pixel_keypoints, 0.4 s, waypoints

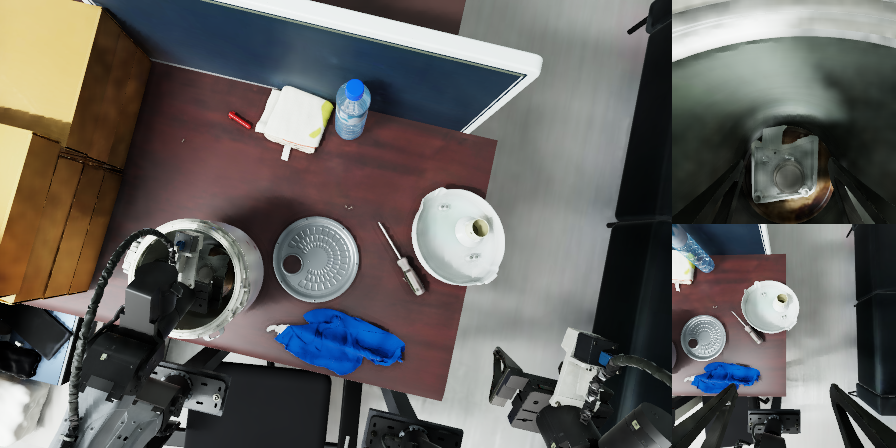R 276 197 524, 8 -41 91, 97 23 1, 93. L -259 81 720, 12 -43 89, 97 26 -1, 85. Camera 836, 1 -5 -100

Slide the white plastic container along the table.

L339603504395547490347526490
